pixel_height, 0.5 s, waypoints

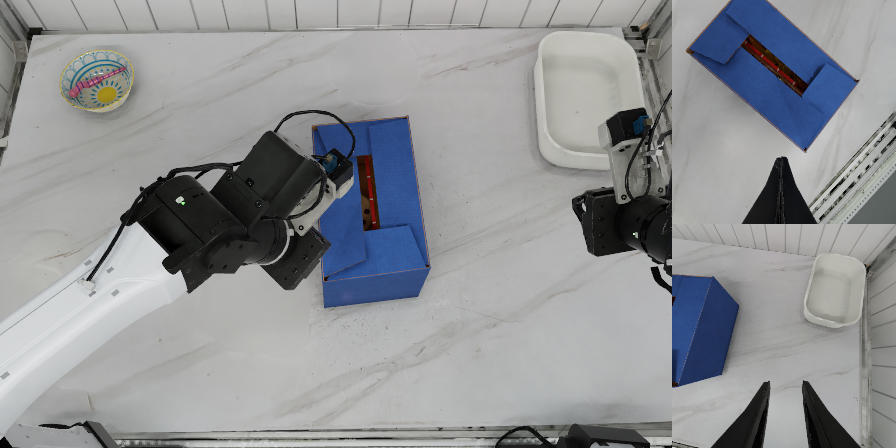R 309 629 305, -11 78 62, 98 0 18, 35. L -39 658 264, 33 90 29, 71 -3 -71, 0. Camera 846, 0 91 40, 100 0 0

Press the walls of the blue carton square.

R594202218500500500501 L354240176496500507500
